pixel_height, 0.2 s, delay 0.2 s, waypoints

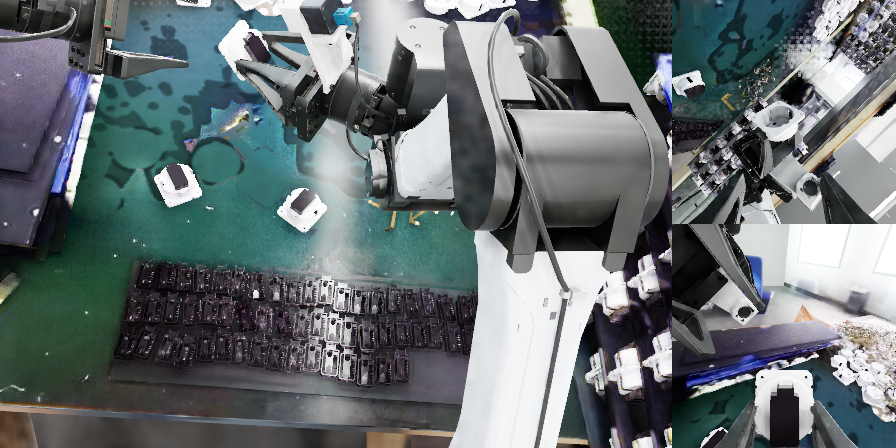R -10 517 483, -87 10 49, 49 -7 87, 41. L -85 476 467, 85 44 28, 11 -68 73, 56. Camera 699, 12 86 49, 99 -13 0

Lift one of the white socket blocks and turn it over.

R273060183536503475493 L196033229502514512499
